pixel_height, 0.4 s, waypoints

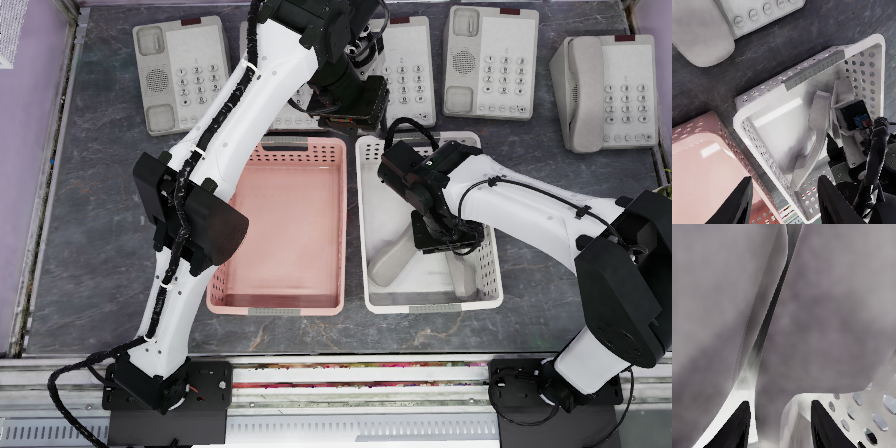R 182 764 209, 29 96 -4, 96 -28 8, 43. L 37 634 347, 39 92 -11, 86 -40 -31, 46. Camera 796, -1 95 30, 100 1 0

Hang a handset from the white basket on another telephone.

R452241029500501500499 L367131163501500499499
